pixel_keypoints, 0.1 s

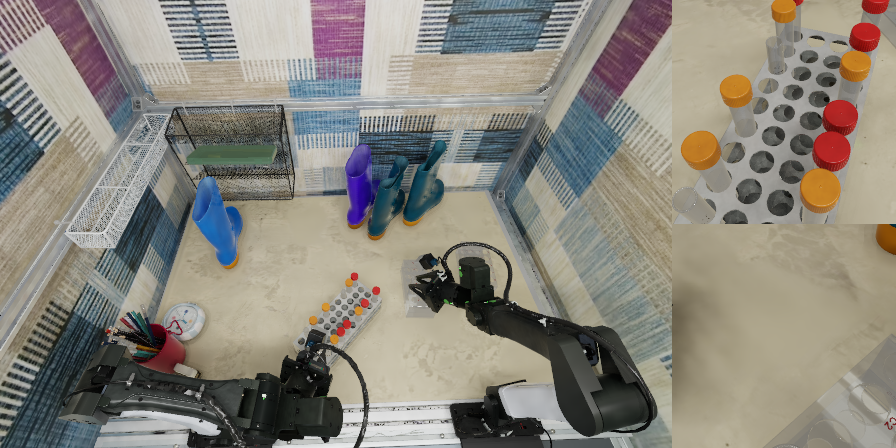R 224 165 892, -61 -9 79, 67 -59 45, 30. L -36 279 708, 31 -34 89, 93 30 -21, 14. Camera 887, -1 -63 -78

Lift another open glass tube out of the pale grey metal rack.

R618605499575599498585578501 L459747444489683453477675452
